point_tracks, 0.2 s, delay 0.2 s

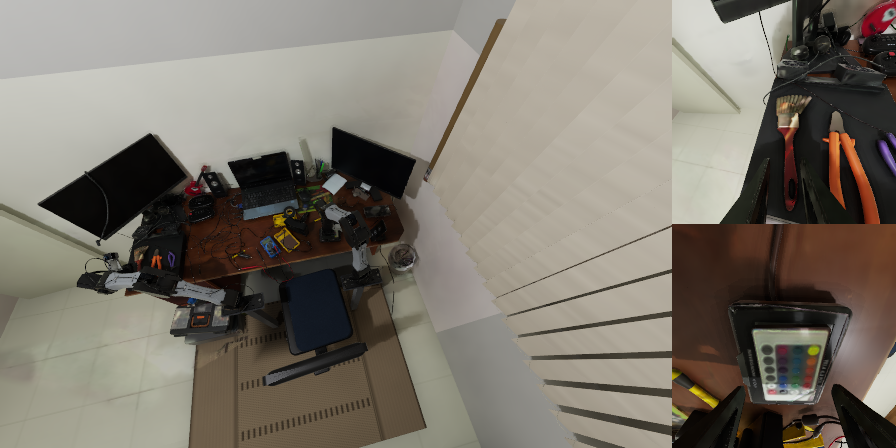R -51 55 1362, -7 51 85, 10 86 -51, 89. L -1031 209 1172, -35 -34 88, 92 -29 26, 32. Camera 1239, -1 -51 -86
0: (328.0, 222.7, 1.259)
1: (326.3, 225.4, 1.389)
2: (327.9, 242.0, 1.334)
10: (116.2, 279.4, 1.067)
11: (133.5, 264.6, 1.179)
12: (121.5, 268.0, 1.166)

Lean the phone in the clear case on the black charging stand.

0: (329.3, 221.9, 1.236)
1: (326.7, 223.0, 1.367)
2: (328.3, 240.9, 1.316)
10: (116.2, 279.4, 1.067)
11: (133.6, 264.5, 1.179)
12: (121.3, 268.1, 1.165)
